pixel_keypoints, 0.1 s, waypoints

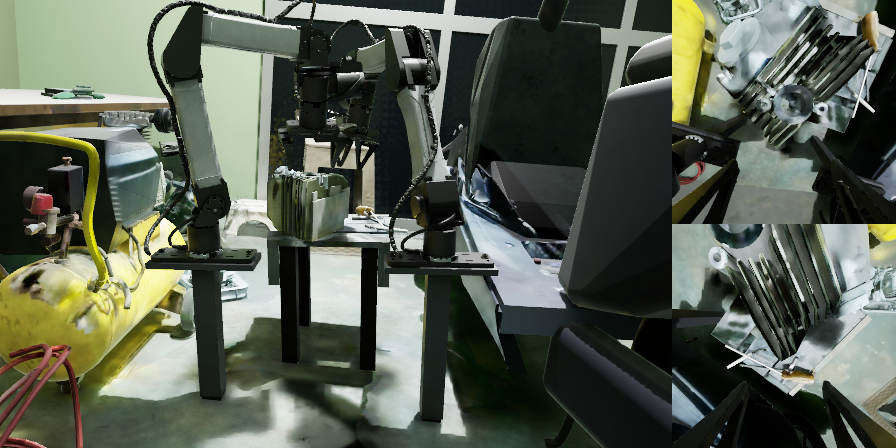R 35 -150 1286, -19 98 9, -61 -19 77, 75. L -53 -129 1114, -6 86 50, 96 -9 26, 92. Camera 328, 0 -97 -25

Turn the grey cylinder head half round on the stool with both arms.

R521342501522415497500411493 L476329499501407499448412499
